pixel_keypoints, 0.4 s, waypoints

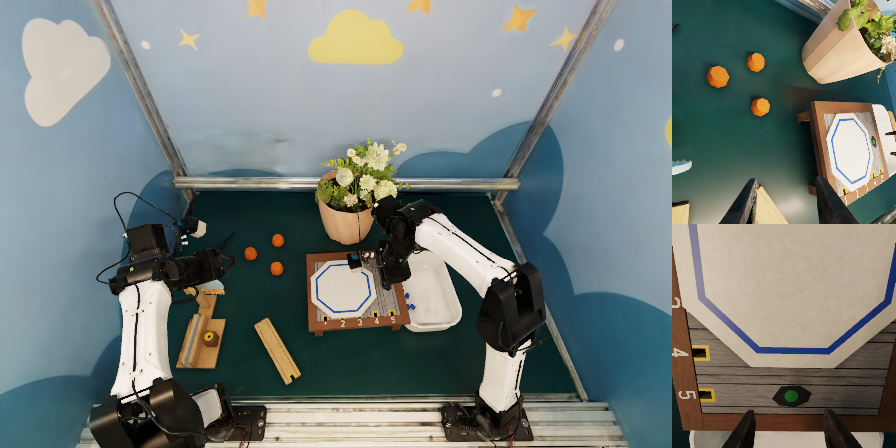R 127 139 861, -18 64 75, -10 -77 63, 48. L -267 93 781, 45 -6 89, 85 -29 -44, 38. Camera 890, 2 -64 -77

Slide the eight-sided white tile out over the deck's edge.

R560541518550598512544562518 L372582563424559523415572531
